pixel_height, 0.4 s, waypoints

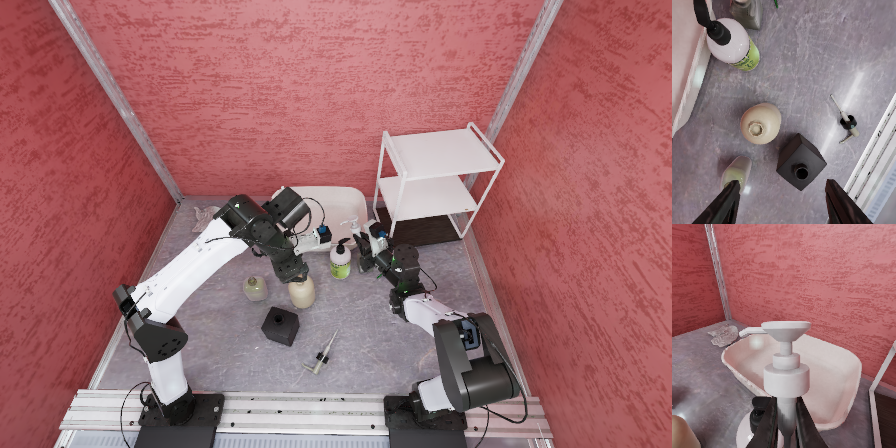R 62 673 509, -58 6 81, 81 -5 59, 11. L -96 630 382, 27 95 13, 38 2 -92, 61. Camera 898, 0 77 64, 100 0 0

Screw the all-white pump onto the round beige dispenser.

R342252224518471496494 L300267270487482485499
